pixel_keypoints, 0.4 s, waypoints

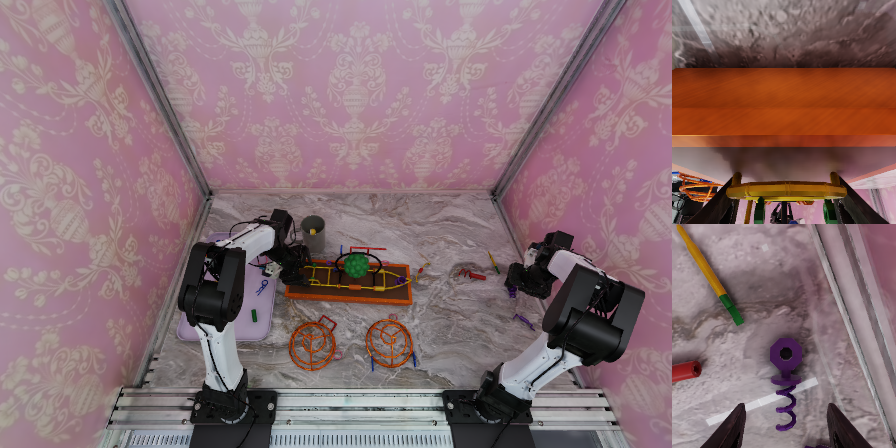R 544 187 911, 10 43 90, 91 33 -26, 58. L -86 154 931, 51 56 65, 7 -78 62, 65. Camera 882, 0 -63 -78

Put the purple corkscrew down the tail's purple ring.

R696580526666589522689602525 L446546501472559498469592504
